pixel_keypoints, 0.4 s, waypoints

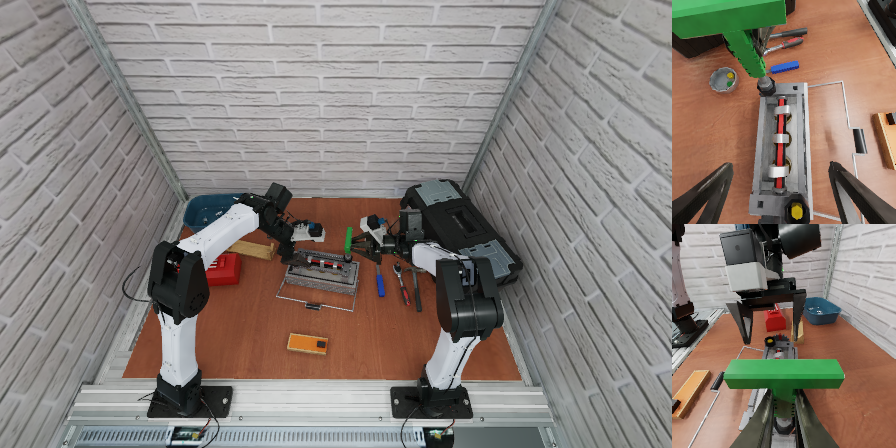R 45 62 866, -97 1 23, 14 -74 65, 19. L -77 82 878, 64 53 55, -19 81 -55, 82. Camera 886, 1 -64 -77

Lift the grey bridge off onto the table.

R557527507515536507516527492 L449513522472567518482520524
